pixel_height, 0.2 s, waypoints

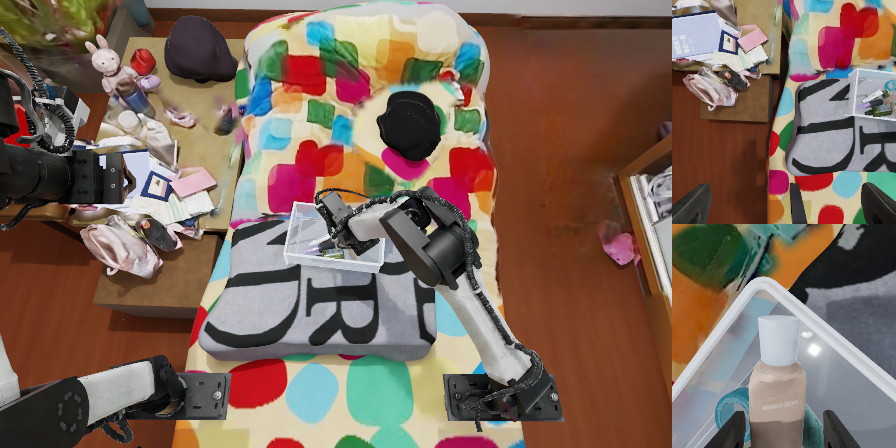R 77 919 442, 23 87 44, 55 26 -80, 48. L -349 471 306, 0 88 48, 100 -1 0, 94. Camera 964, 1 89 45, 100 -1 0

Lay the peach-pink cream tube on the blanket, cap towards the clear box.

R365229048503502497501 L097182493
